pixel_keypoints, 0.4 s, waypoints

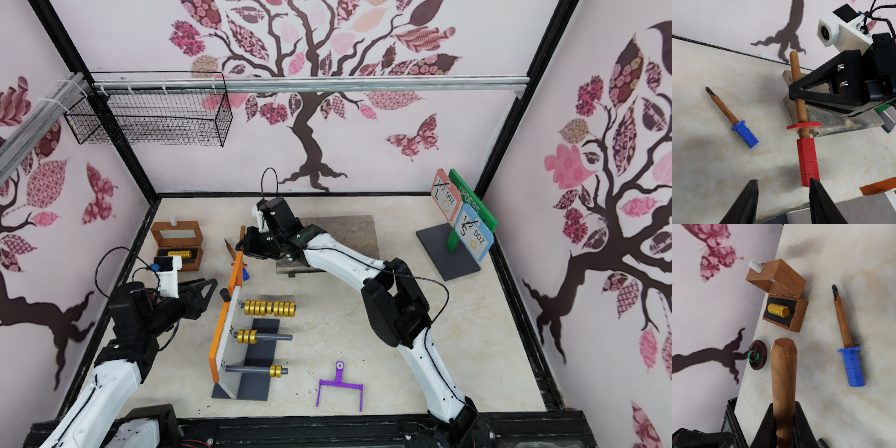R -246 61 897, -82 15 55, 57 26 78, 12. L -310 143 823, 45 -41 80, 86 -4 -51, 37. Camera 889, 0 -64 -77

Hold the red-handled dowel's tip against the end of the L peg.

R430522483392522485397525476 L329636500378590502364589498
